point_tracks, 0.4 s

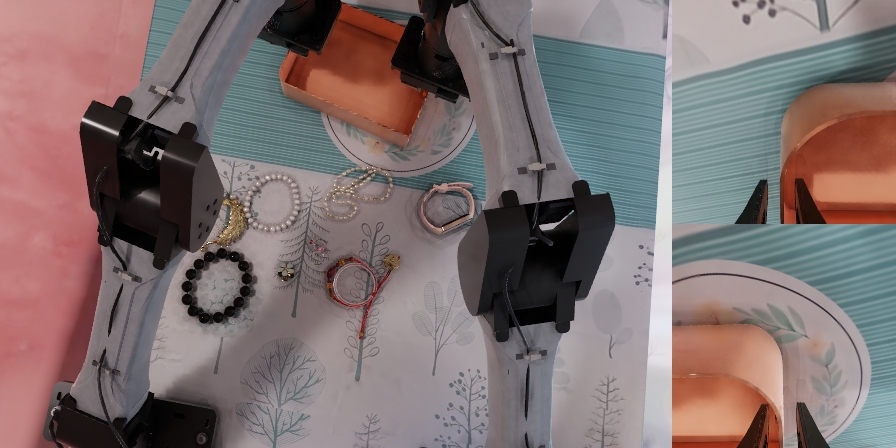R 119 -172 751, 1 16 99, 92 39 -7, 21. L -50 -230 758, 2 10 99, 92 39 -6, 21. Camera 751, 0 -15 -99
0: (448.4, 42.7, 0.633)
1: (416.2, 80.5, 0.753)
2: (446.6, 92.9, 0.750)
10: (287.1, -4.1, 0.639)
11: (311.2, 47.3, 0.757)
12: (281.7, 35.2, 0.759)

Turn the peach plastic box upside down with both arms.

0: (448.4, 41.5, 0.631)
1: (415.9, 79.1, 0.751)
2: (446.0, 91.4, 0.748)
10: (287.1, -3.9, 0.638)
11: (311.4, 47.4, 0.756)
12: (282.7, 35.6, 0.758)
